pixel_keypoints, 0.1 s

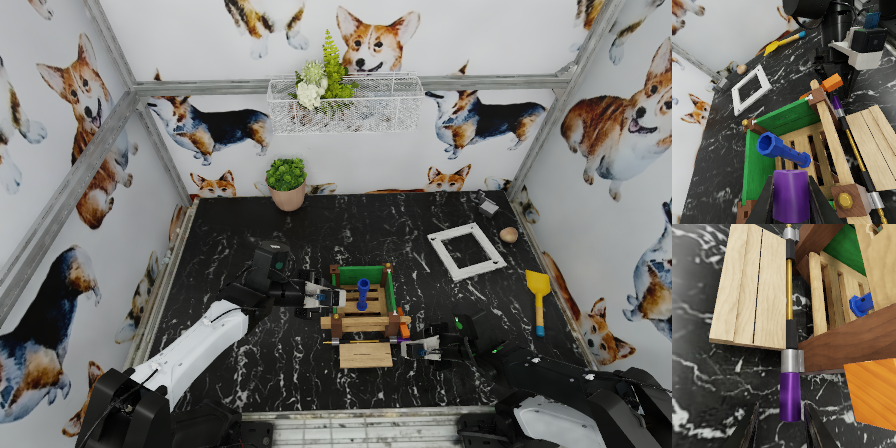R 186 297 861, -70 17 69, -3 -98 20, 34. L 5 158 770, 87 13 48, -7 99 -16, 22. Camera 891, -1 -64 -76

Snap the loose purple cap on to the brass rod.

R617681507572694507571655507 L452603500501613502503599498
